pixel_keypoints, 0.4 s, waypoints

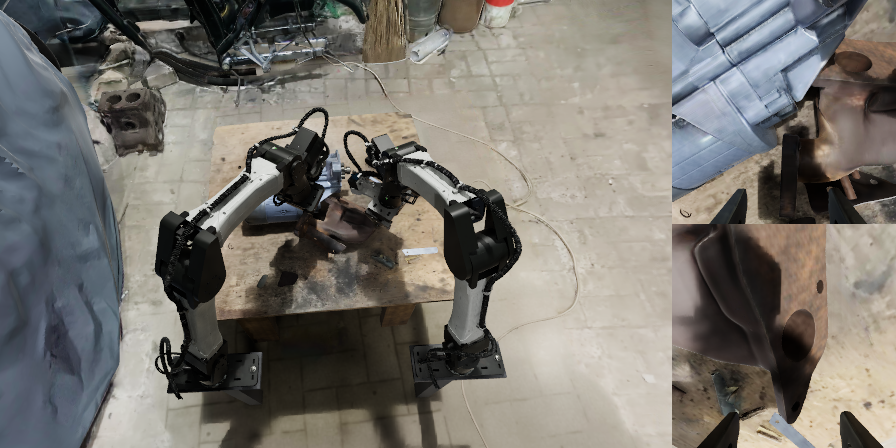R 125 -19 993, -5 46 88, 57 -71 41, 62. L -76 -55 953, 10 24 97, 90 39 -19, 50. Camera 931, -2 -51 -86

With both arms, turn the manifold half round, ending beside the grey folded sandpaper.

R558448482539502488558464487 L462447510481478510459463508
